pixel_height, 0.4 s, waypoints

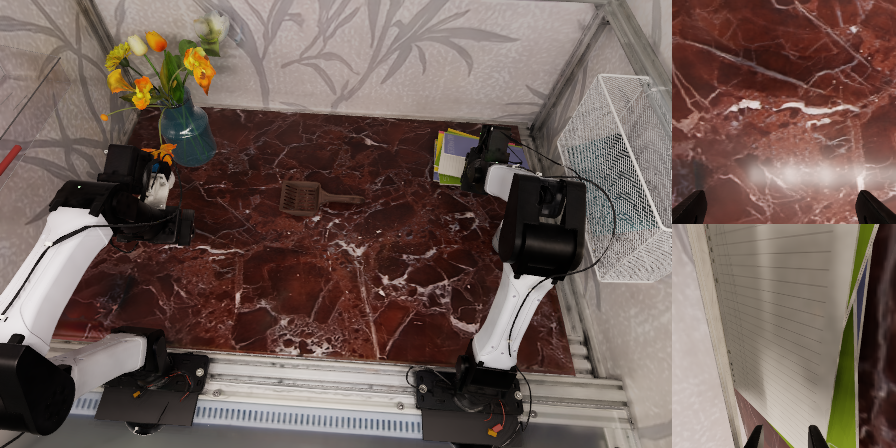R 359 793 662, 17 70 69, -17 71 -68, 26. L -314 698 415, 3 93 37, 100 -1 -6, 89. Camera 860, 2 85 53, 100 -2 0

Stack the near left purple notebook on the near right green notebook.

R475167087489499503500 L169231162500500500501
